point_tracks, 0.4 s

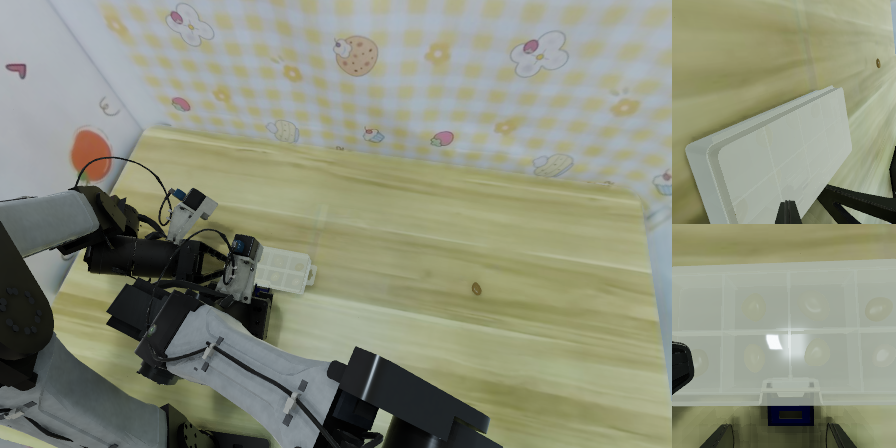R -134 121 609, 15 -9 99, 97 18 -13, 50. L -172 70 614, 86 15 49, 50 -4 -87, 0. Camera 615, -6 -42 -91
0: (219.9, 324.4, 0.490)
1: (233.2, 294.0, 0.613)
2: (273.9, 302.9, 0.604)
10: (150.6, 258.4, 0.555)
11: (232.7, 266.8, 0.605)
12: (229.5, 266.1, 0.623)

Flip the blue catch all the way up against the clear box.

0: (226.3, 324.2, 0.497)
1: (242.0, 295.7, 0.619)
2: (277.1, 302.8, 0.610)
10: (156.5, 263.1, 0.569)
11: (235.5, 274.7, 0.619)
12: (232.1, 274.0, 0.636)
